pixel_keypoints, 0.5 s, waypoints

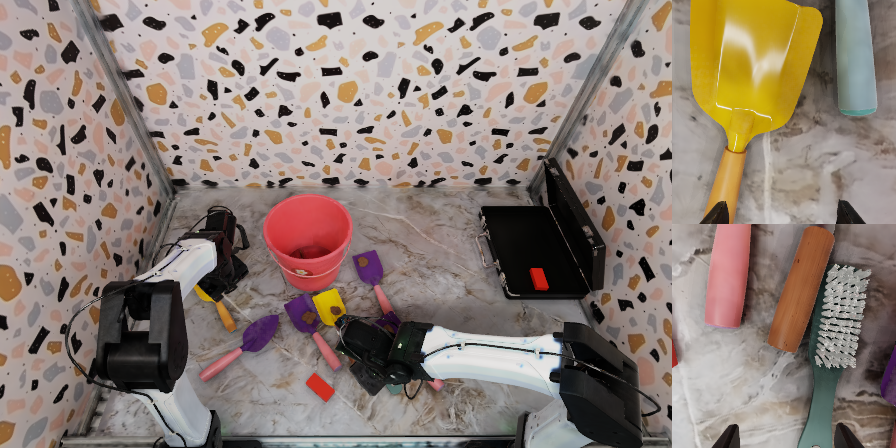R 72 302 806, -15 40 90, 73 -57 37, 50. L -267 149 929, -14 44 89, 63 -65 42, 53. Camera 876, 0 -65 -76

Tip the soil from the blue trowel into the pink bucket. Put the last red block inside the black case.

R520721466488745461514704473 L387536531401547529378580521
